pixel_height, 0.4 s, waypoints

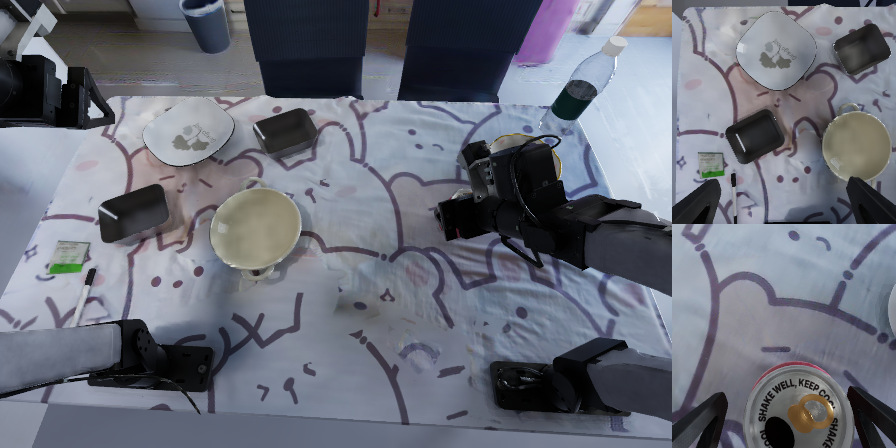R 220 545 315, -17 79 59, 96 0 28, 92. L -348 309 323, 4 89 46, 100 -2 -5, 92. Camera 617, -2 89 46, 100 3 0

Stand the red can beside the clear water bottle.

R461205070502500501501 L071115308
